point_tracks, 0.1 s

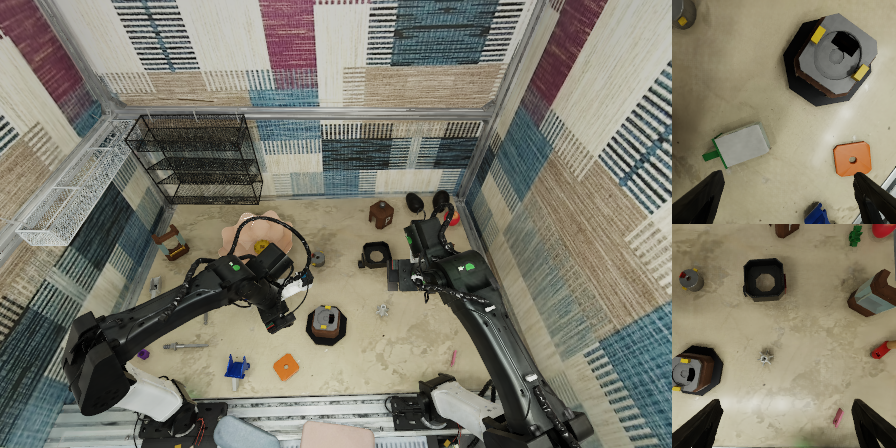R 180 118 726, 0 16 99, 100 -3 1, 93. L -141 215 808, 23 48 85, 46 72 -53, 93. Camera 893, -1 -64 -77
0: (428.7, 274.9, 0.608)
1: (389.4, 275.4, 0.726)
2: (437.6, 273.7, 0.727)
10: (261.9, 293.8, 0.707)
11: (290.1, 326.4, 0.779)
12: (274.0, 289.2, 0.838)

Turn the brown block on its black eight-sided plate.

0: (428.8, 275.0, 0.608)
1: (389.4, 275.4, 0.726)
2: (437.6, 273.7, 0.727)
10: (288.5, 291.4, 0.735)
11: (307.4, 330.8, 0.792)
12: (306.4, 290.2, 0.861)
